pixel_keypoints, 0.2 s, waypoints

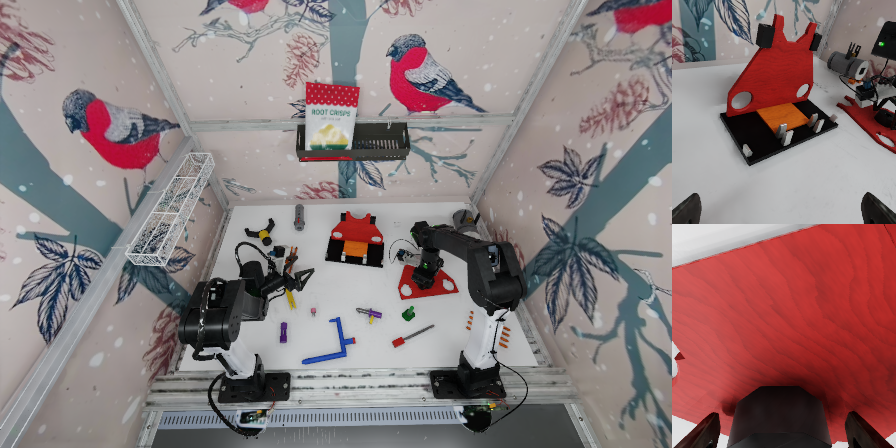R 331 204 956, 16 70 69, 61 -62 49, 73. L -116 140 897, 75 -38 54, 66 36 -66, 93. Camera 897, -2 -64 -77

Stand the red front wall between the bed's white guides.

R592554500585596501595572496 L436587500476572500458550500
